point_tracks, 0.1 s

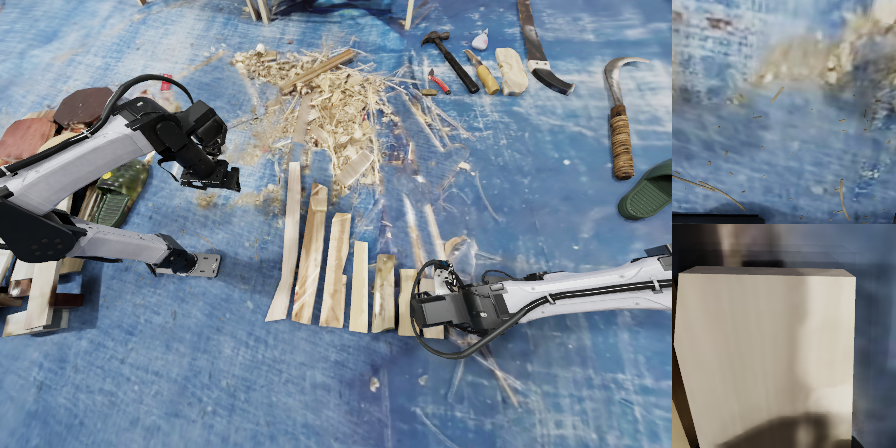R 262 229 639, 1 36 93, 100 8 -5, 57. L -317 -101 648, 2 33 94, 100 7 -5, 90. Camera 716, -4 -33 -94
0: (451.9, 306.9, 0.527)
1: (417.9, 306.6, 0.641)
2: (446.5, 309.5, 0.637)
10: (195.2, 162.2, 0.535)
11: (240.4, 188.7, 0.645)
12: (201.5, 186.3, 0.651)

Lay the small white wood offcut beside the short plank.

0: (452.3, 307.1, 0.539)
1: (427.3, 307.0, 0.653)
2: (440.7, 308.2, 0.650)
10: (195.3, 162.4, 0.535)
11: (240.6, 188.9, 0.646)
12: (201.3, 186.4, 0.651)
